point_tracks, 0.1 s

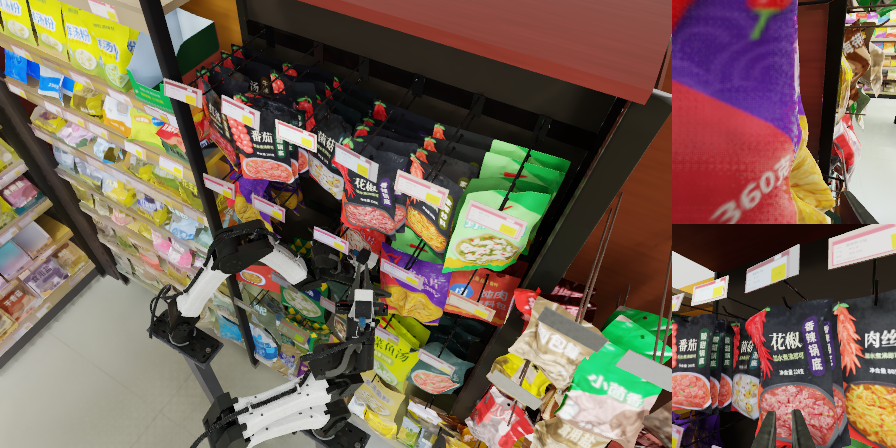R 53 90 971, 4 -99 11, 100 4 -3, 10. L 143 158 1286, 95 23 -22, -32 75 -58, 62. Camera 2273, 0 -63 -77
0: (360.5, 330.4, 0.958)
1: (355.1, 268.9, 0.972)
2: (370.1, 269.5, 0.971)
10: (346.9, 272.4, 1.313)
11: (386.1, 296.8, 1.262)
12: (394.0, 271.5, 1.310)

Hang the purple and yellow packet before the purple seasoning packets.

0: (360.4, 330.4, 0.958)
1: (354.9, 268.8, 0.971)
2: (370.1, 269.4, 0.970)
10: (350.0, 273.6, 1.329)
11: (388.2, 296.9, 1.284)
12: (394.9, 281.0, 1.317)
